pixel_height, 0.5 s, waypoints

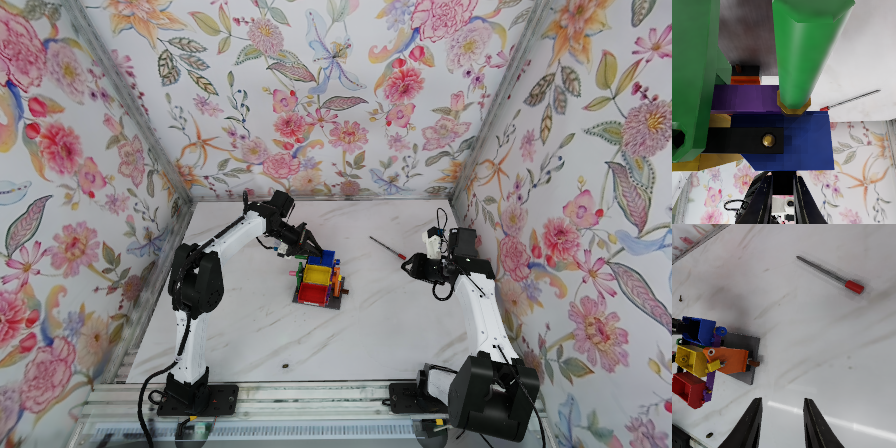R 213 713 422, -44 75 50, 86 50 1, 31. L -61 752 506, 76 63 -12, 16 -1 99, 17. Camera 901, 0 77 64, 100 0 0

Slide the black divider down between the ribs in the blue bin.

R410268189 L317252148500500500513
